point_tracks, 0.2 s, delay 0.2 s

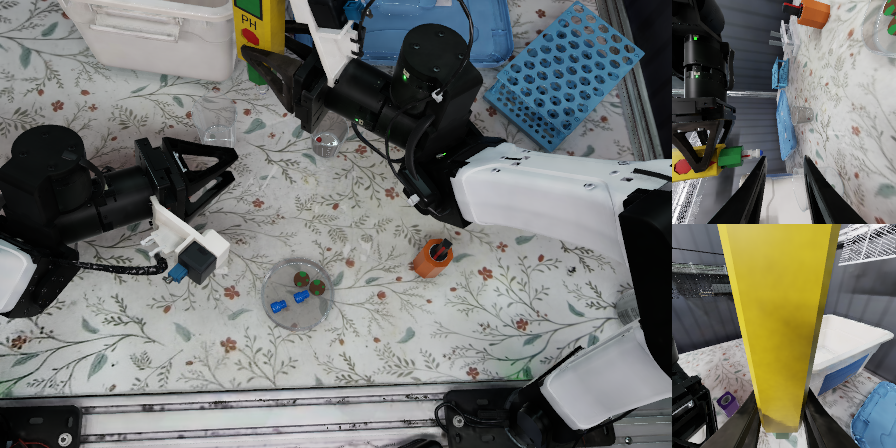R -74 -184 572, -86 -49 13, 50 -79 36, 35. L -126 -63 636, 83 -32 45, -25 51 82, 37. Camera 694, 11 -34 -93
0: (366.0, 96.9, 0.557)
1: (248.0, 61.0, 0.562)
2: (277.6, 24.8, 0.582)
10: (116.6, 199.6, 0.581)
11: (222.0, 182.4, 0.659)
12: (226.5, 152.5, 0.612)

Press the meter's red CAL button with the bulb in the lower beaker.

0: (428.6, 93.8, 0.548)
1: (319.9, 45.8, 0.568)
2: (330.7, 32.9, 0.575)
10: (174.8, 192.8, 0.595)
11: (271.8, 178.6, 0.673)
12: (280.0, 149.3, 0.627)
